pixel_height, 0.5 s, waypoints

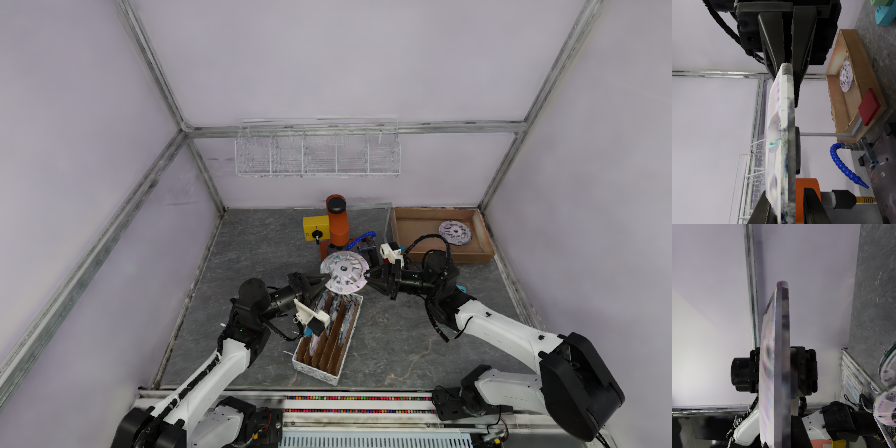R 60 620 365, -99 1 16, 1 100 -2, 6. L -37 619 355, 88 1 48, 0 100 -2, 17. Camera 882, -1 75 66, 100 2 0

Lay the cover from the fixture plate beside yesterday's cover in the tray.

R365275264502501501494 L326281261500501501526
